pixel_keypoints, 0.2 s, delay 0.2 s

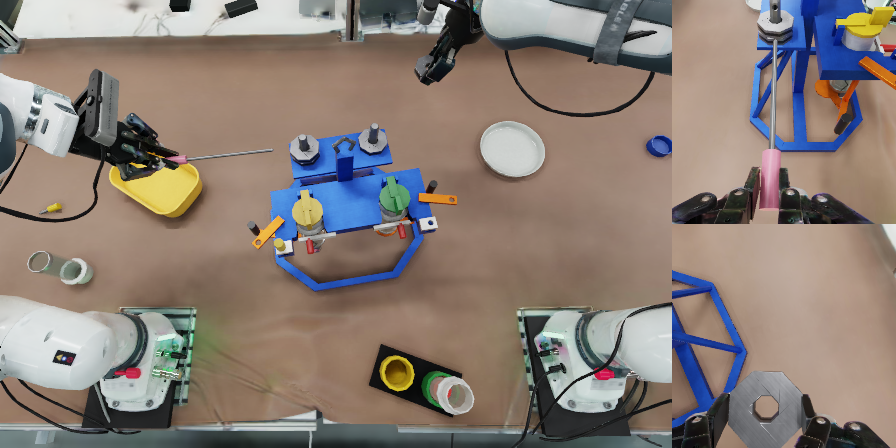R 196 -324 734, -26 22 94, 32 -90 30, 59. L -324 -123 690, 61 16 77, 17 93 -33, 16. Camera 934, -2 -33 -94

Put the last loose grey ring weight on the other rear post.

R613215404576295427581271412 L267374500336413504335399497
